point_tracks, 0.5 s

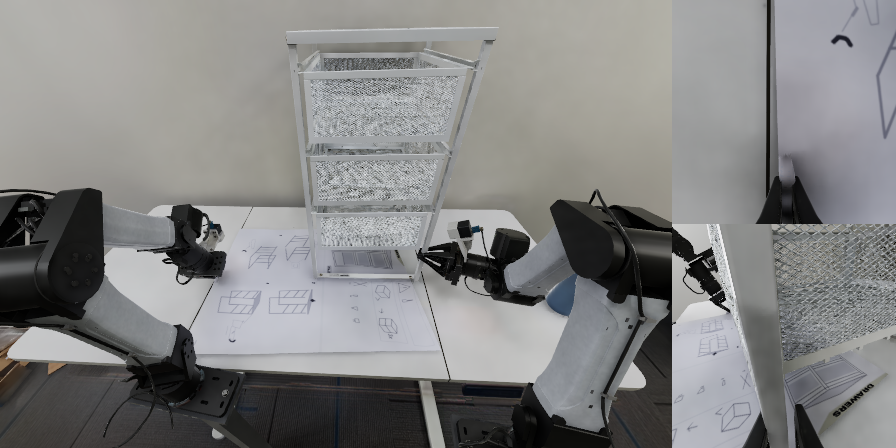R 225 77 642, -90 -20 38, 43 -51 75, 18. L -337 140 707, 1 48 88, 100 2 -3, 8. Camera 582, -2 -77 -64
0: (475.0, 266.2, 0.595)
1: (421.8, 258.6, 0.627)
2: (424.2, 249.7, 0.656)
10: (196.3, 258.1, 0.602)
11: (222.6, 273.3, 0.707)
12: (212.7, 273.1, 0.708)

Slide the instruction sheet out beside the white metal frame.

0: (475.2, 265.7, 0.595)
1: (422.5, 255.9, 0.633)
2: (423.8, 251.2, 0.648)
10: (165.2, 253.3, 0.606)
11: (196.3, 268.4, 0.711)
12: (189.7, 268.0, 0.713)
